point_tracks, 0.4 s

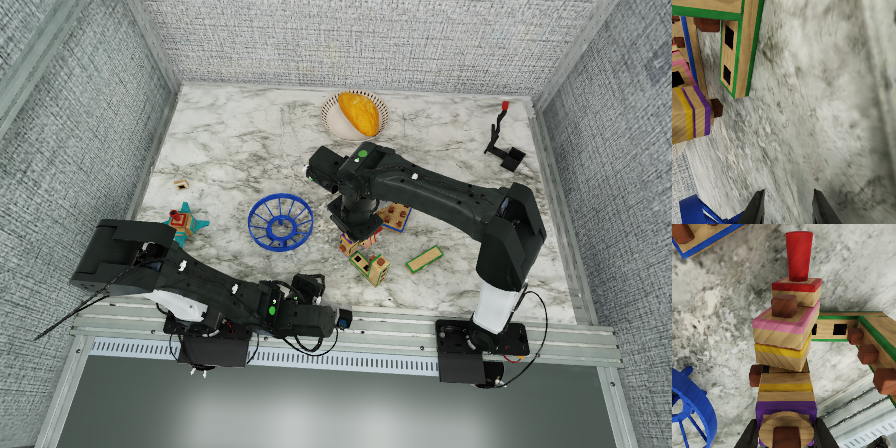R 34 19 808, -4 45 89, 67 68 -31, 30. L -40 139 862, 38 -27 89, -28 88 39, 27. Camera 865, 0 -46 -89
0: (356.7, 205.6, 0.702)
1: (343.8, 225.0, 0.816)
2: (359.4, 240.7, 0.801)
10: (294.3, 307.7, 0.756)
11: (316.1, 291.5, 0.871)
12: (321.4, 275.0, 0.853)

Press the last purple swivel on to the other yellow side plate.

0: (362.0, 207.5, 0.693)
1: (355.4, 232.8, 0.803)
2: (361.7, 239.0, 0.795)
10: (293.7, 307.1, 0.755)
11: (315.7, 289.0, 0.869)
12: (320.7, 272.7, 0.849)
